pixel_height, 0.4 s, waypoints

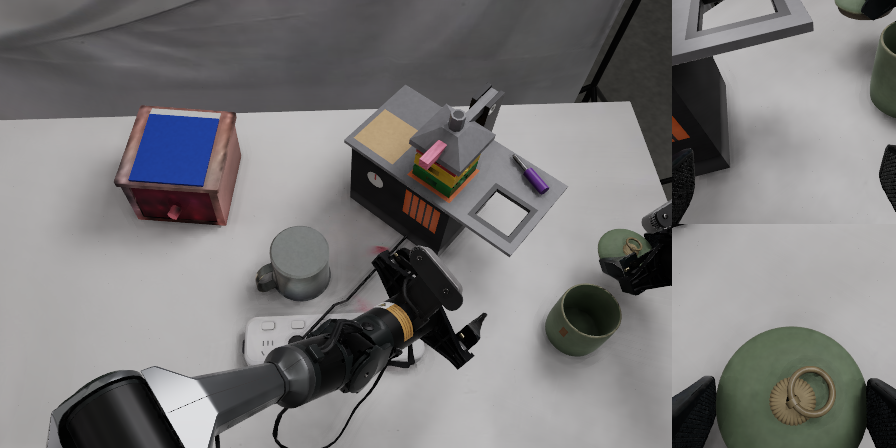R 416 766 406, -32 78 53, 87 1 50, 80. L 149 730 331, 65 50 57, 60 13 -79, 99. Camera 847, 0 86 51, 100 0 0

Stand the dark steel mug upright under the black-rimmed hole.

R628258059499501498460 L412280129490500515501
